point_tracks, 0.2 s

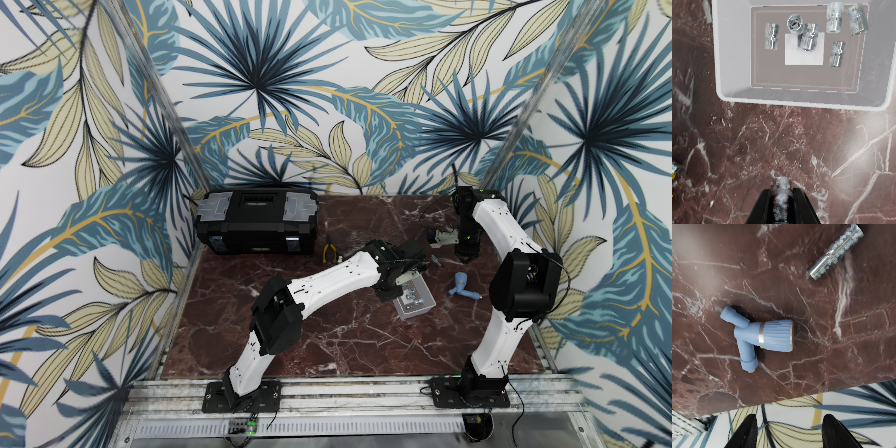R 407 100 877, 24 66 71, 33 -75 58, 38. L 140 184 809, 15 42 90, 32 84 -44, 14. Camera 896, 1 -61 -79
0: (469.2, 231.3, 0.791)
1: (464.8, 263.2, 0.860)
2: (465.9, 248.3, 0.894)
10: (384.5, 277.2, 0.701)
11: (386.7, 292.8, 0.802)
12: (382.1, 281.9, 0.817)

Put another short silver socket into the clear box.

0: (469.2, 231.3, 0.791)
1: (464.8, 263.3, 0.860)
2: (465.9, 248.3, 0.894)
10: (393.7, 272.8, 0.715)
11: (395.5, 284.2, 0.820)
12: (392.7, 277.9, 0.828)
